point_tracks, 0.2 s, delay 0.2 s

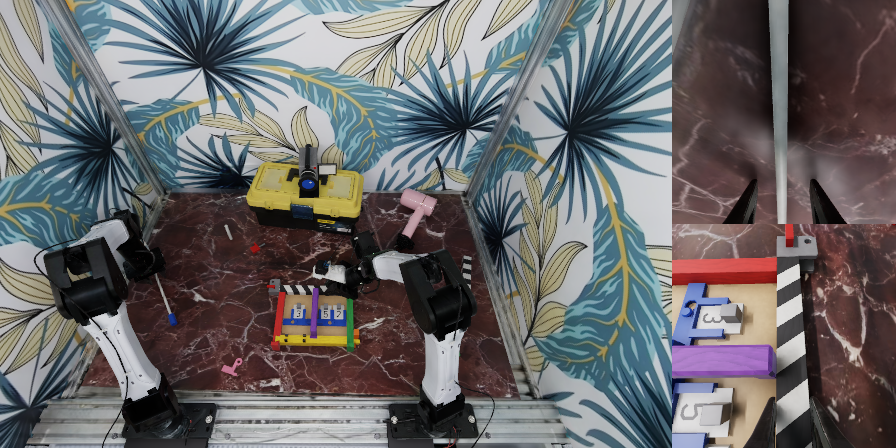R -24 192 959, -72 43 54, 1 -78 62, 22. L -544 163 985, 0 63 78, 83 -44 35, 36. Camera 898, 2 -62 -79
0: (358.6, 275.2, 0.894)
1: (327.6, 295.5, 0.946)
2: (327.9, 282.7, 0.972)
10: (138.1, 256.0, 0.891)
11: (166.2, 273.3, 0.995)
12: (147.3, 282.5, 0.975)

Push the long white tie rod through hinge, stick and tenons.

0: (357.8, 275.5, 0.894)
1: (326.9, 294.0, 0.950)
2: (327.1, 284.9, 0.968)
10: (138.5, 256.9, 0.892)
11: (160.3, 277.2, 0.989)
12: (153.6, 280.5, 0.982)
